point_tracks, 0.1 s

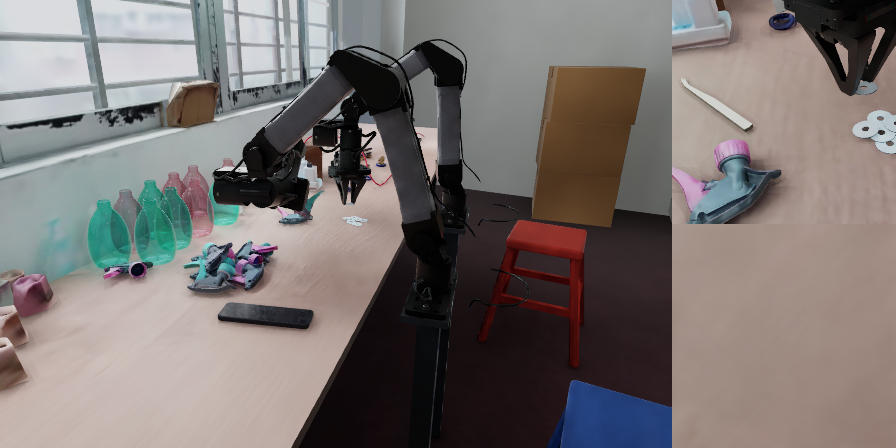R 34 -68 1316, -3 94 34, 94 -9 34, 24. L -88 -76 1077, 25 -10 96, 94 24 -22, 31. Camera 428, 0 -94 -34
0: (350.4, 155.9, 1.276)
1: (340.9, 199.8, 1.309)
2: (355.9, 198.7, 1.324)
10: (276.6, 191.9, 0.962)
11: (307.3, 192.5, 1.072)
12: (286.1, 187.2, 1.083)

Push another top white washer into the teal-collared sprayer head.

0: (353.2, 150.3, 1.264)
1: (342.1, 194.6, 1.295)
2: (355.0, 193.2, 1.318)
10: (276.7, 191.9, 0.962)
11: (300.9, 190.8, 1.075)
12: (292.6, 188.8, 1.080)
